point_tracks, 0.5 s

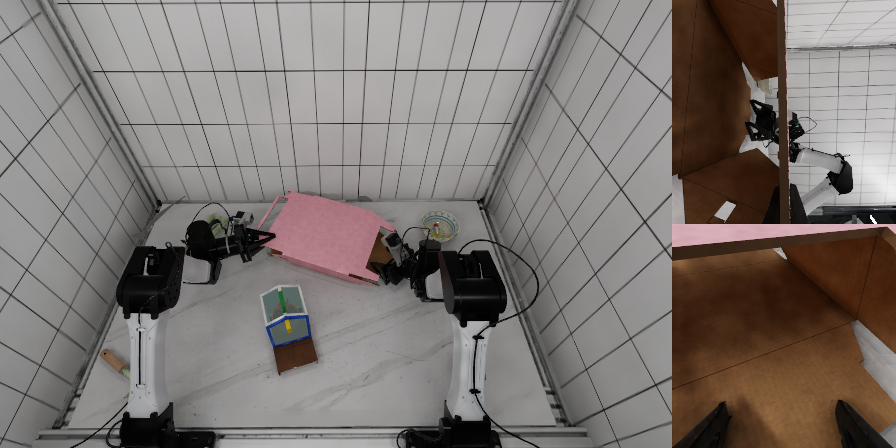R 141 103 1077, -63 -24 74, 71 -56 43, 73. L -187 40 1000, 97 -19 17, 1 -66 -75, 3. Camera 898, -1 -66 -75
0: (413.3, 271.1, 0.989)
1: (371.9, 267.0, 1.058)
2: (392.0, 248.7, 1.097)
10: (226.7, 246.3, 0.979)
11: (269.5, 235.4, 0.991)
12: (270.6, 240.5, 1.008)

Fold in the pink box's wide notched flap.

0: (412.5, 274.5, 0.992)
1: (371.6, 271.8, 1.063)
2: (391.9, 253.9, 1.105)
10: (231.5, 239.6, 0.994)
11: (273.1, 227.0, 1.009)
12: (274.1, 231.4, 1.024)
